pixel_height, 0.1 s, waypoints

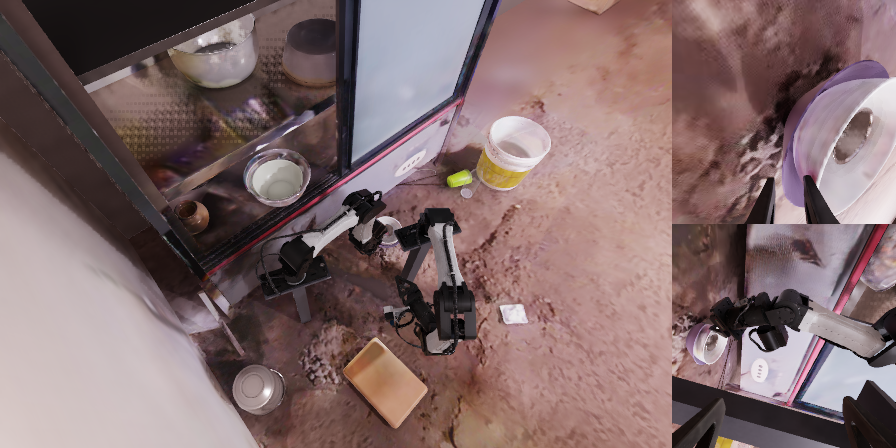R 223 1195 461, -50 12 86, -28 -96 -3, 90. L 172 1425 740, 33 85 41, 55 -52 65, 21. Camera 1488, 0 86 51, 100 0 0

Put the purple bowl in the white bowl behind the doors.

R400284293500499499501 L375243057500500500501
